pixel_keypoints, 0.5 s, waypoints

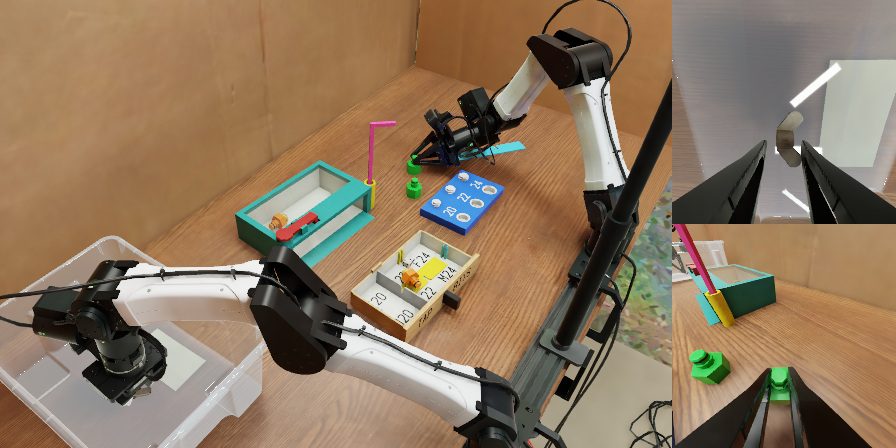R 195 -158 1301, -92 37 15, -13 -64 76, 18. L -312 258 838, -12 69 72, 58 -54 61, 36. Camera 779, 0 -75 -66

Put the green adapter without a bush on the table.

R627373501581405507579398497 L289687500317727502286769498
